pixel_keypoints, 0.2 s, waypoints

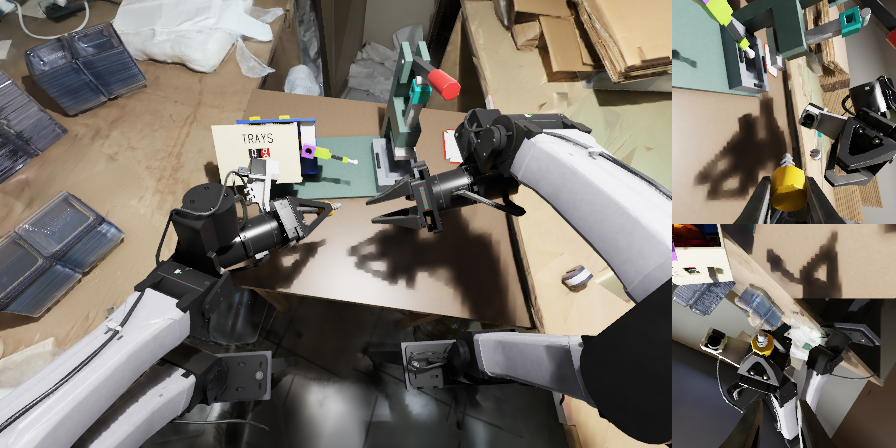R 66 -22 456, -92 24 32, 32 92 22, 27. L -24 -22 483, 82 -34 47, 40 -25 -88, 24. Camera 599, 1 -41 -91

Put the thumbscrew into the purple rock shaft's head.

R635438491551449510561490526 L424499491487458553482467503
